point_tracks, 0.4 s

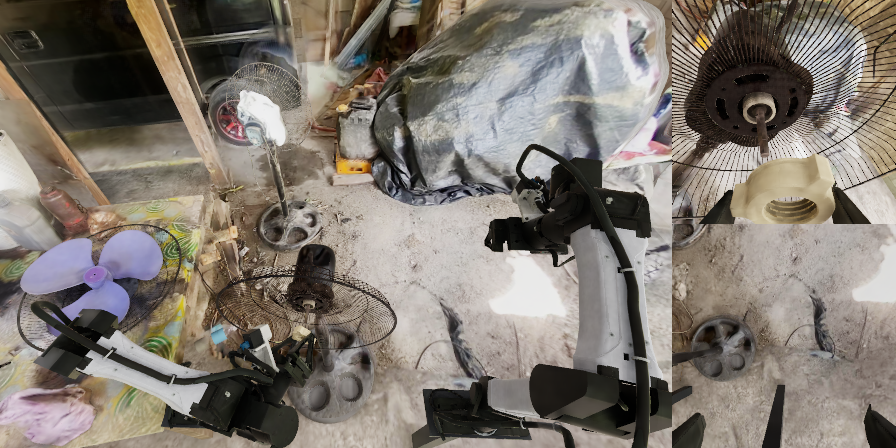R 380 41 636, 3 24 97, 100 4 -4, 92. L -78 258 654, 43 -57 70, 71 -26 -65, 54. Camera 812, -2 -66 -75
0: (547.9, 231.0, 0.520)
1: (484.4, 241.7, 0.638)
2: (536.9, 243.8, 0.634)
10: (269.5, 391.6, 0.570)
11: (312.2, 339.4, 0.630)
12: (291.0, 339.7, 0.678)

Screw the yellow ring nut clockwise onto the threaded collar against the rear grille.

0: (548.0, 231.0, 0.519)
1: (484.5, 241.6, 0.638)
2: (536.9, 243.7, 0.634)
10: (269.9, 391.8, 0.576)
11: (304.5, 339.0, 0.650)
12: (295.1, 339.3, 0.671)
